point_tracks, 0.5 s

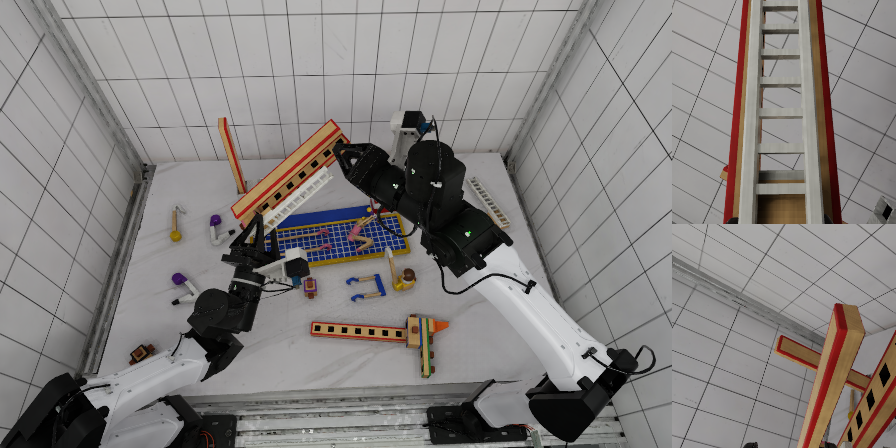R 14 -116 656, -66 -54 51, 46 24 85, 31. L -135 2 745, 21 -93 29, 43 35 83, 31. Camera 933, 0 -55 -83
0: (398.2, 189.9, 0.595)
1: (337.4, 147.8, 0.635)
2: (350.9, 159.8, 0.678)
10: (246.5, 287.1, 0.710)
11: (271.9, 229.5, 0.766)
12: (256.2, 219.9, 0.724)

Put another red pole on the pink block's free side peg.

0: (389.4, 184.9, 0.609)
1: (331.0, 144.4, 0.651)
2: (344.4, 157.0, 0.693)
10: (247.2, 287.7, 0.714)
11: (266.9, 225.9, 0.748)
12: (260.5, 222.9, 0.731)
